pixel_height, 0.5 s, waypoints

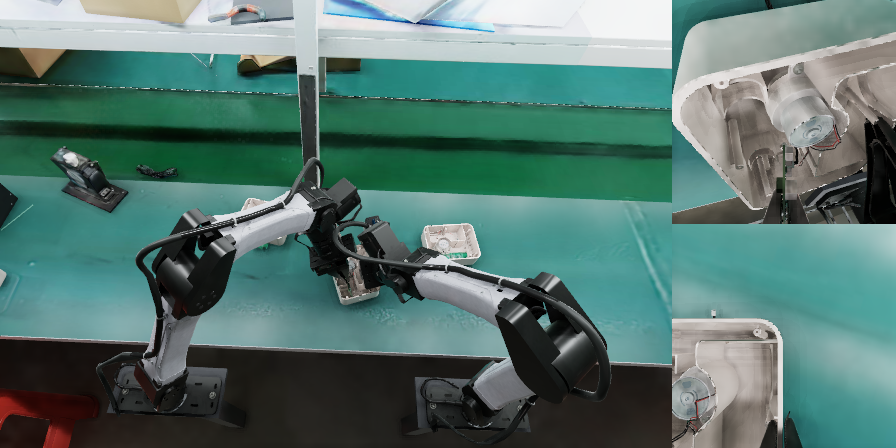R 100 837 381, -15 87 46, 96 2 28, 3. L 33 820 350, 37 88 -29, 92 -32 22, 2. Camera 884, 1 86 51, 100 -1 0

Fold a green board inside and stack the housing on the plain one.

R376267047501502498497 L343278053501498505498
